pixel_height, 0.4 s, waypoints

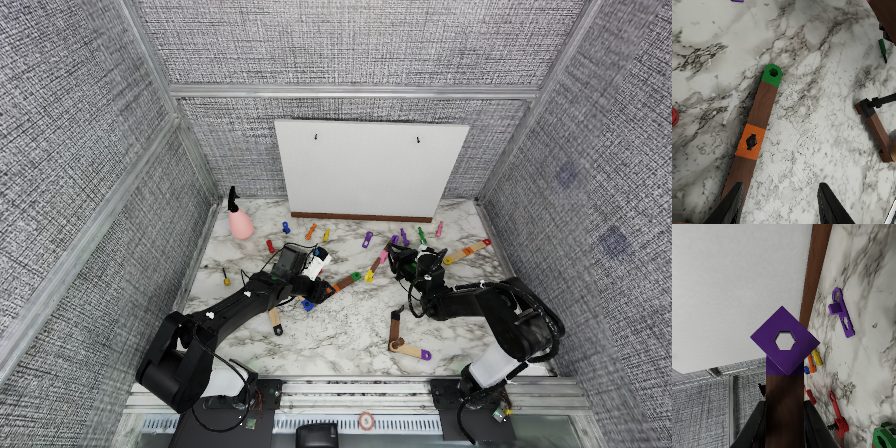R 180 759 517, -46 21 87, 0 97 -23, 25. L -30 783 392, 63 72 29, 70 -36 -61, 52. Camera 886, 0 77 64, 100 0 0

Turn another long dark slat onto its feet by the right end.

R390246143506497503475 L335277138490481460501
